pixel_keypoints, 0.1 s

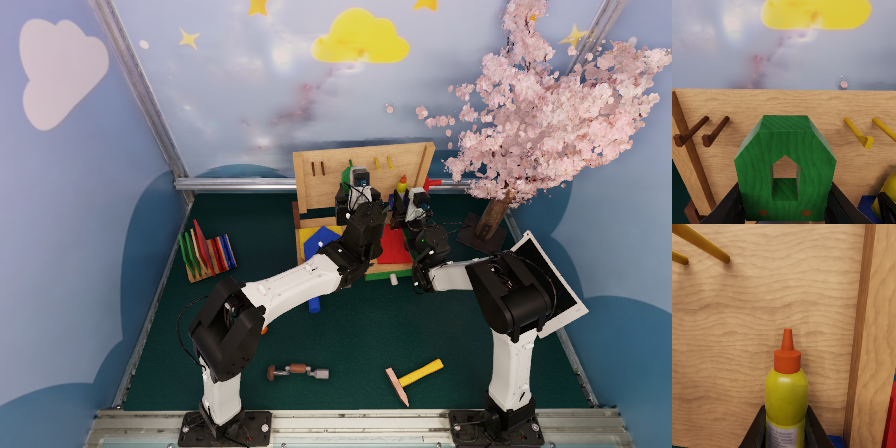R 178 -82 908, -23 -89 39, 97 -17 17, 26. L 40 -87 787, -13 -77 63, 99 -10 9, 52. Camera 897, 1 -63 -77

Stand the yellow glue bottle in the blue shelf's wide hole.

R579514500562456502569454498 L527498516525440513512442518
